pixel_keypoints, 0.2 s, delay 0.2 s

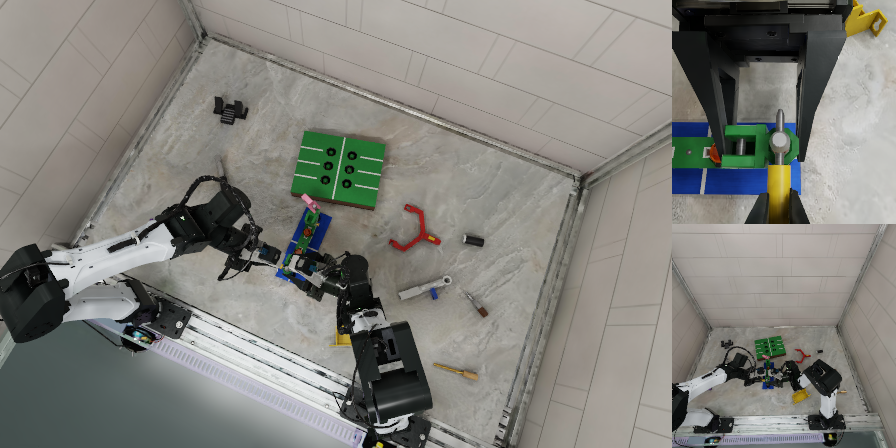R -103 99 942, -89 -29 36, -39 89 -24, 46. L -146 86 915, 66 43 62, -38 90 -23, 12. Camera 1012, 0 -26 -97

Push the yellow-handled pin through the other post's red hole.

R501589500464539503449587498 L393524500431574497441539503
